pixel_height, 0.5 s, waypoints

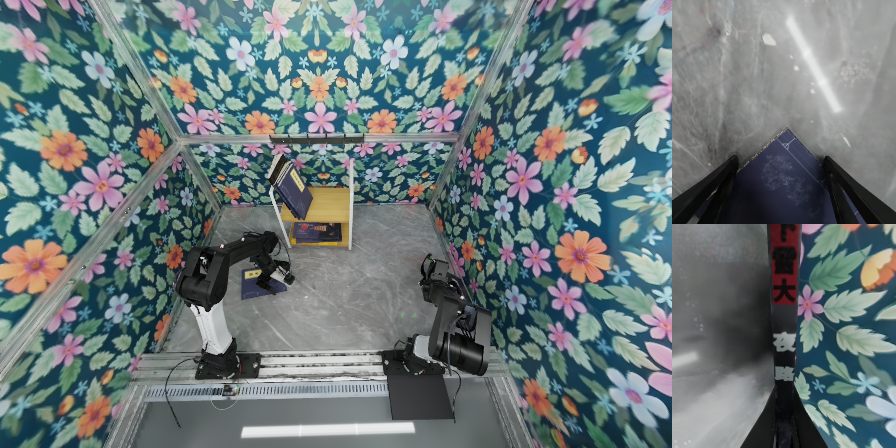R 453 833 323, 75 66 7, 65 -75 8, 10. L -232 875 402, 29 94 -20, -51 -3 -86, 90. Camera 891, 0 77 64, 100 0 0

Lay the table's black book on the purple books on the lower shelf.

R458294076506501495490 L279280013506495505499
